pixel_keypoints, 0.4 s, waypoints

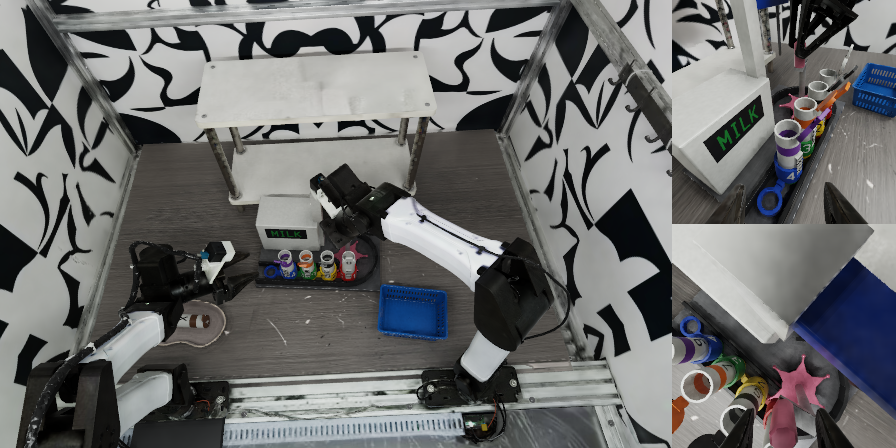R 2 10 893, -27 15 95, 78 -55 31, 44. L -191 91 879, 84 -27 46, 49 76 -44, 53. Camera 933, -2 -53 -85

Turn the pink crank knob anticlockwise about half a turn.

R519497504490523502514497504 L358589499421585496407540499
